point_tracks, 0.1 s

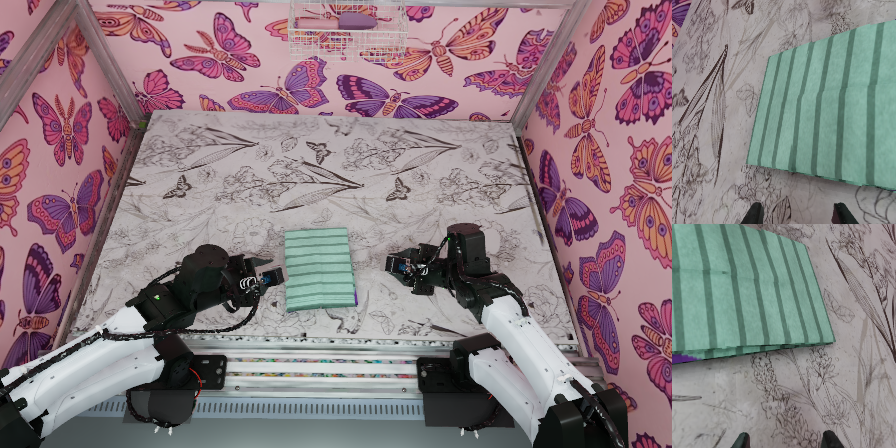R 124 85 889, -71 -9 70, 16 -99 4, 31. L -139 96 868, 63 -19 76, 24 97 4, 32. Camera 926, 2 -52 -86
0: (443.4, 273.1, 0.806)
1: (391.7, 275.3, 0.888)
2: (395.4, 251.9, 0.890)
10: (222.0, 287.1, 0.777)
11: (272.7, 281.6, 0.869)
12: (266.7, 257.9, 0.867)

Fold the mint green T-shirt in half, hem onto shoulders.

0: (452.2, 263.0, 0.808)
1: (398.4, 270.1, 0.884)
2: (402.5, 246.4, 0.894)
10: (212.4, 277.3, 0.780)
11: (266.2, 280.4, 0.865)
12: (261.2, 256.3, 0.871)
